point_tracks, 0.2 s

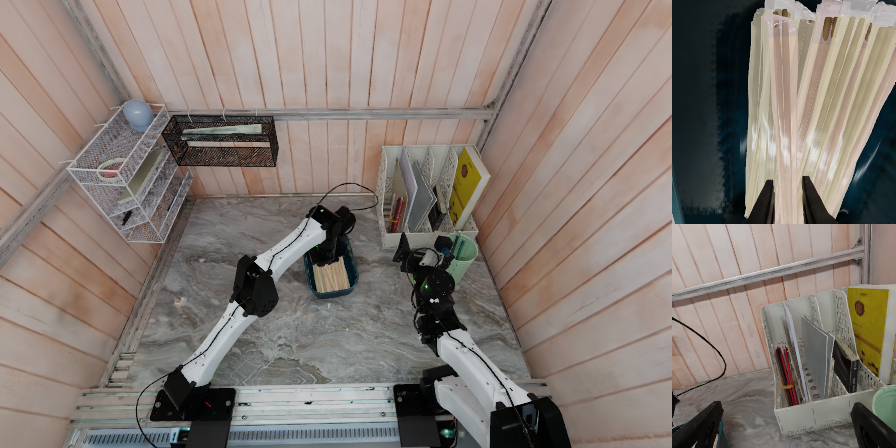R 224 42 775, 6 -80 60, 98 18 13, 91. L -36 130 964, -6 56 83, 94 -25 23, 20. Camera 885, 0 -63 -77
0: (425.9, 281.1, 0.703)
1: (400.5, 236.2, 0.767)
2: (439.7, 243.2, 0.782)
10: (326.3, 245.1, 0.865)
11: (330.9, 261.5, 0.969)
12: (319.4, 264.8, 0.960)

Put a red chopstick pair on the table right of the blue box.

10: (325.9, 245.0, 0.873)
11: (330.6, 261.1, 0.977)
12: (319.3, 264.5, 0.968)
